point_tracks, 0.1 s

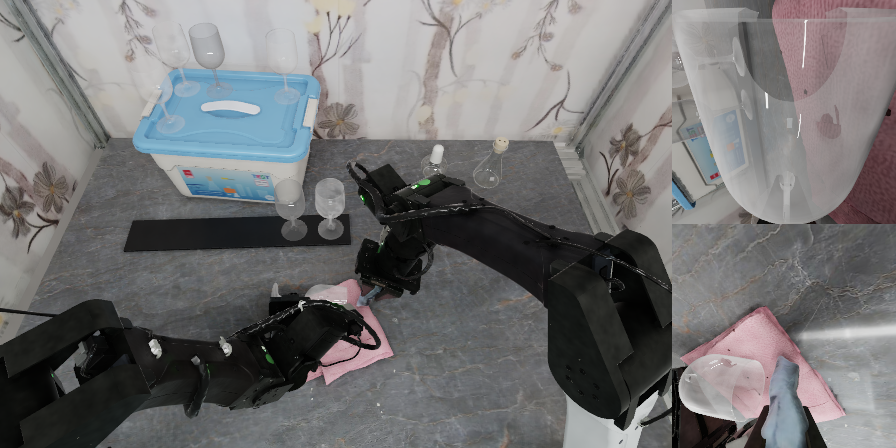R 61 116 708, -28 62 74, 94 35 6, 21. L -76 135 735, -5 -35 93, -1 93 35, 6. Camera 712, -1 -58 -81
0: (399.0, 252.2, 0.619)
1: (360.7, 287.8, 0.707)
2: (382.8, 295.9, 0.709)
10: (289.4, 342.0, 0.623)
11: (293.3, 306.5, 0.739)
12: (292.9, 293.5, 0.730)

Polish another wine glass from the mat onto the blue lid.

0: (398.4, 260.1, 0.631)
1: (369.2, 300.8, 0.715)
2: (380.2, 304.5, 0.715)
10: (277.6, 371.7, 0.609)
11: (283.8, 332.3, 0.726)
12: (285.1, 322.4, 0.720)
